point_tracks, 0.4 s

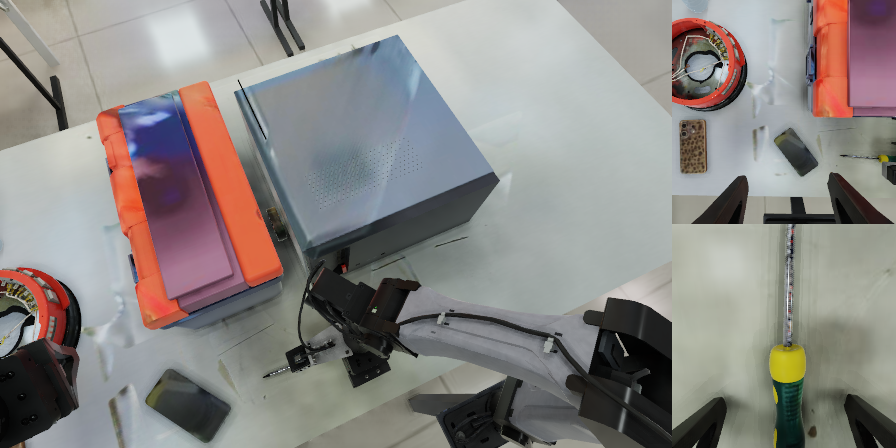R 16 209 668, -23 45 86, -39 -85 35, 89. L -294 146 375, -19 -3 98, 90 -40 16, 61. Camera 713, 0 -41 -91
0: (365.3, 329.1, 0.565)
1: (357.9, 375.3, 0.649)
2: (333.1, 314.8, 0.687)
10: (-69.0, 447.3, 0.257)
11: (76.8, 354.9, 0.382)
12: (-8.6, 393.1, 0.368)

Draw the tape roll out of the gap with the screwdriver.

0: (377.6, 324.5, 0.510)
1: (358.2, 374.3, 0.595)
2: (341.7, 304.3, 0.634)
10: (-49.2, 443.1, 0.262)
11: (89.8, 356.5, 0.387)
12: (5.1, 390.7, 0.374)
